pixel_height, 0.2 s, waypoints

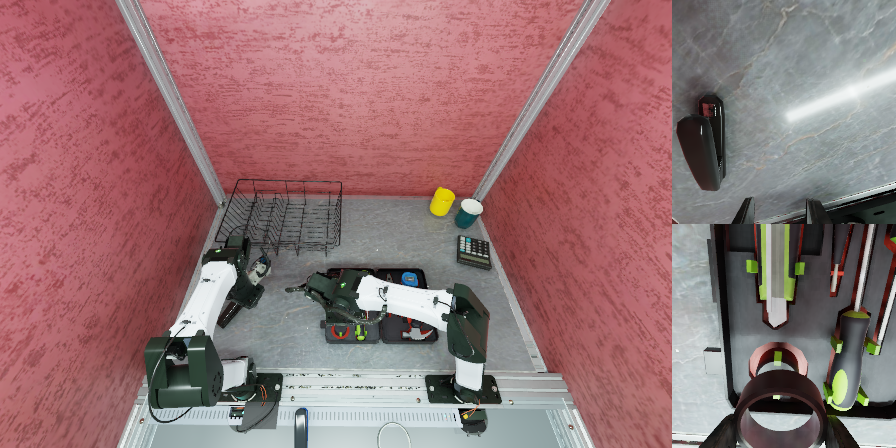R 26 802 280, -1 99 11, 100 1 3, 50. L -253 783 322, -1 100 0, 90 1 -43, 28. Camera 898, 1 78 62, 100 -1 0

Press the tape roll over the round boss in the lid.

R340322083505504504459 L250302115500500500501
